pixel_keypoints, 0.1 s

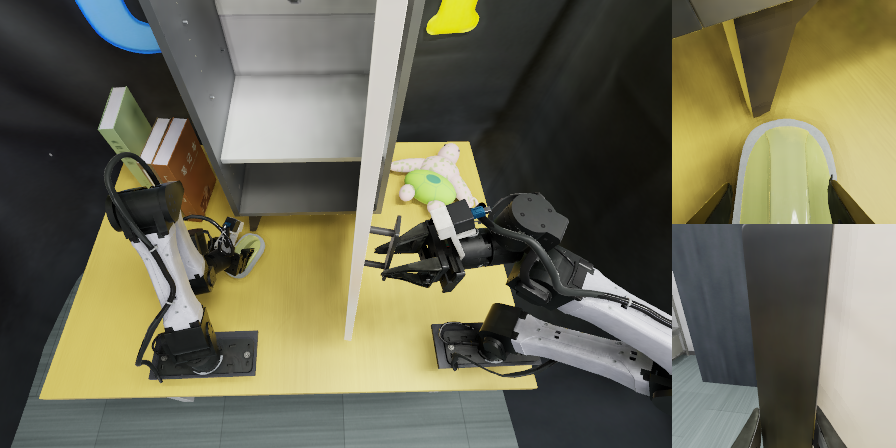R 73 52 515, -98 11 -14, -17 -85 51, 30. L -266 65 1023, 35 -28 89, 89 38 -23, 59. Camera 963, 0 -51 -86

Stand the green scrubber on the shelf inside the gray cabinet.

R632538493554561508551543479 L378558500417542501396527499
